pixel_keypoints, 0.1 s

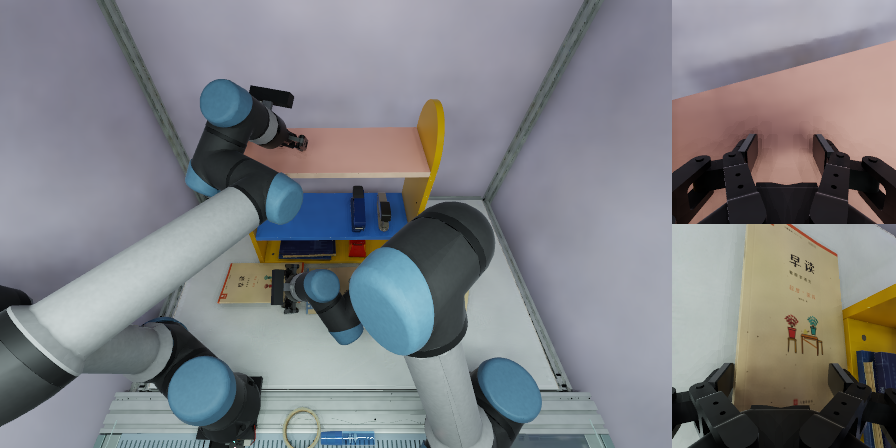R -162 203 938, -47 22 86, -1 -97 24, 84. L -117 -205 771, 23 -2 97, 94 26 -22, 50. Camera 898, -1 -64 -77

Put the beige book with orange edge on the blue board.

R462609478448624499448569470 L435365508469389506441380508
